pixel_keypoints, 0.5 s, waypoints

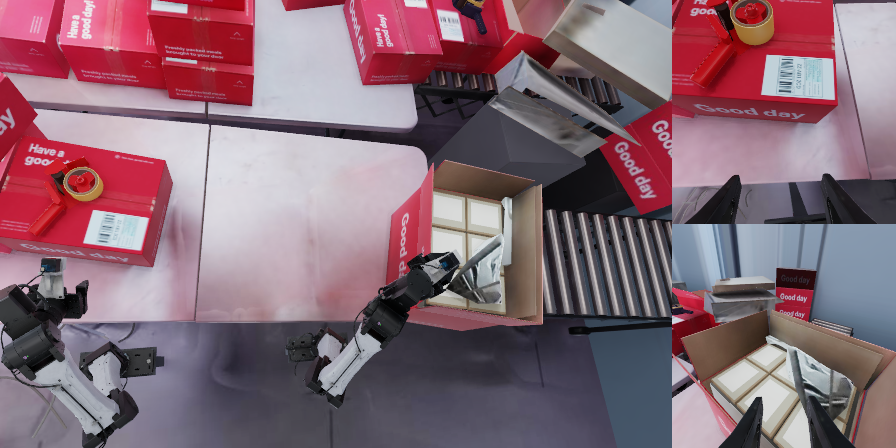R 280 92 989, 81 -39 44, 51 83 -21, 35. L -637 145 964, -18 -41 89, 97 8 23, 62. Camera 1415, 24 -31 -92

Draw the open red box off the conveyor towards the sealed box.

R589559560593503575613520580 L214636500256591500218589500
